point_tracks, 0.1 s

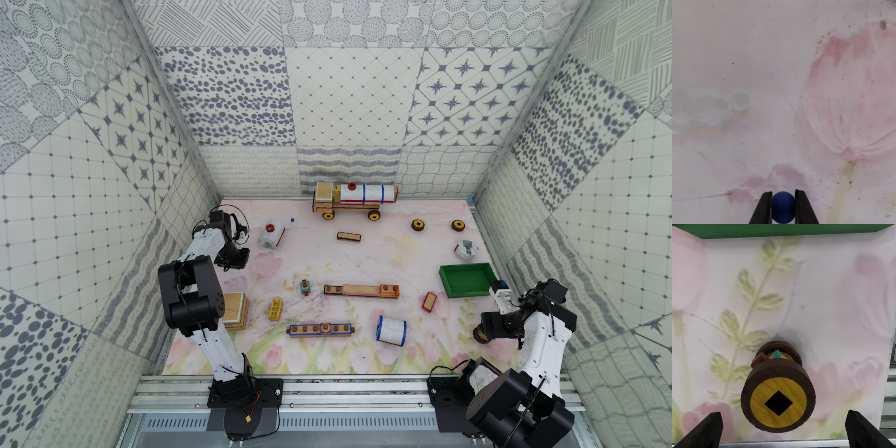R 464 296 782, 5 42 90, 100 -5 -3, 76. L -338 145 952, 0 49 87, 99 12 -6, 14. Camera 894, 0 -63 -78
0: (520.9, 322.9, 0.674)
1: (480.4, 327.5, 0.784)
2: (514.1, 326.1, 0.781)
10: (227.6, 251.5, 0.848)
11: (244.2, 266.0, 0.951)
12: (234.7, 264.8, 0.953)

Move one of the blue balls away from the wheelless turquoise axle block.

0: (520.8, 323.0, 0.674)
1: (480.2, 327.6, 0.784)
2: (514.2, 326.2, 0.781)
10: (226.9, 253.2, 0.862)
11: (242.2, 266.9, 0.965)
12: (236.9, 266.1, 0.967)
